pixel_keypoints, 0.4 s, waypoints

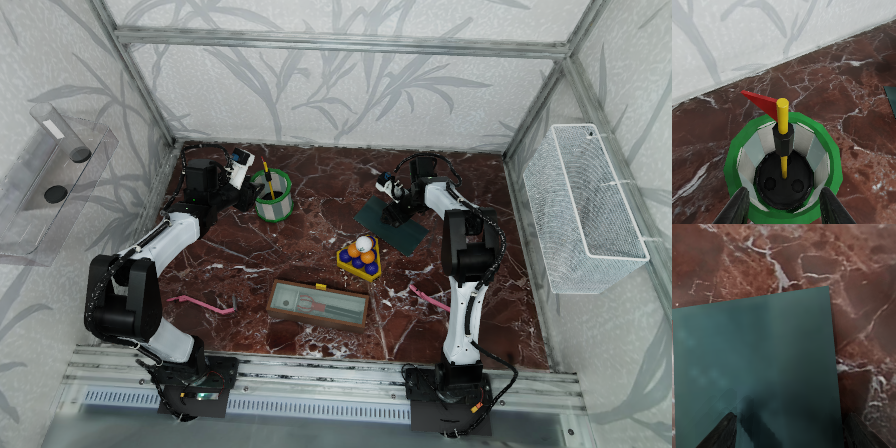R 168 -33 1133, -39 23 89, 69 -57 45, 64. L -218 -108 988, 47 -37 81, 84 47 -27, 44. Camera 972, 0 -51 -86

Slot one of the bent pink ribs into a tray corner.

R589454444556490447576465453 L387460500427447501410433499
